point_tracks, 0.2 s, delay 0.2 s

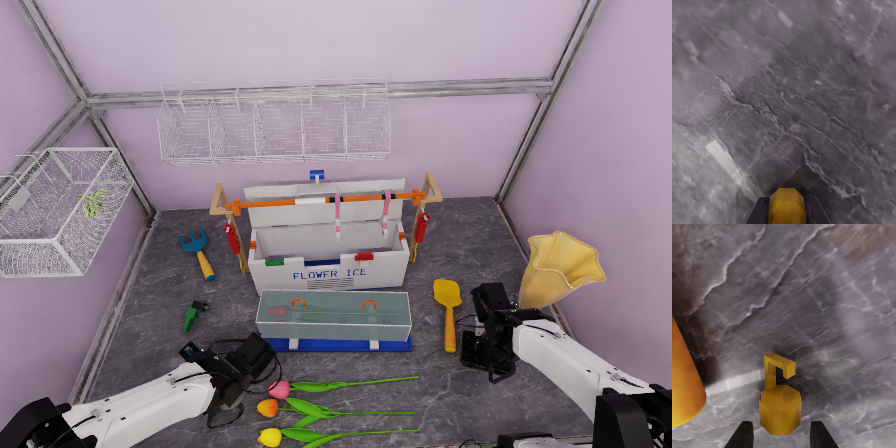R 314 308 772, 5 57 82, 96 19 -19, 35. L -247 356 746, -34 39 86, 64 -58 51, 22. Camera 809, -1 -67 -74
0: (493.0, 346.6, 0.674)
1: (462.9, 357.9, 0.778)
2: (488.5, 364.5, 0.767)
10: (225.7, 389.2, 0.643)
11: (229.9, 380.4, 0.757)
12: (214.4, 396.1, 0.735)

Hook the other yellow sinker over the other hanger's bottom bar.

0: (492.0, 345.6, 0.682)
1: (461.5, 356.0, 0.787)
2: (487.2, 362.7, 0.777)
10: (218.1, 352.0, 0.639)
11: (229.2, 364.9, 0.740)
12: (220.9, 371.4, 0.730)
